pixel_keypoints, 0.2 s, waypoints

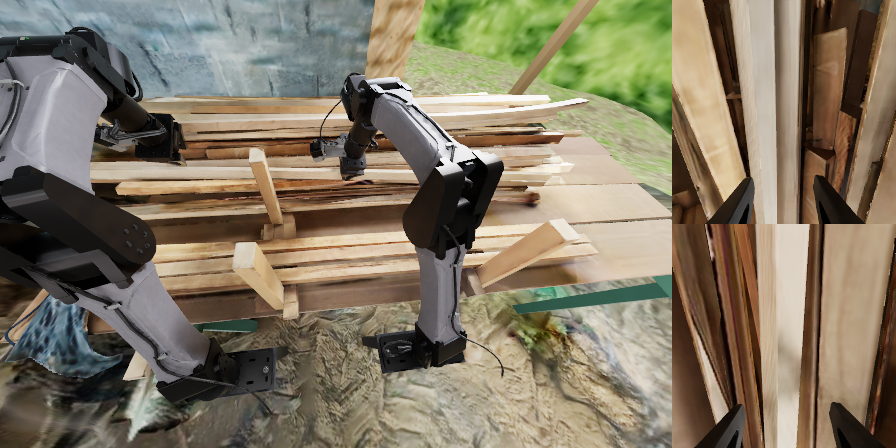R 26 -173 581, -24 27 93, -8 -96 26, 65. L -404 -180 488, -17 12 98, -7 -99 11, 45. Camera 551, 5 -51 -86

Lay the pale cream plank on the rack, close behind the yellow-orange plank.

R522377497509436497507396499 L314363534352392527350423522
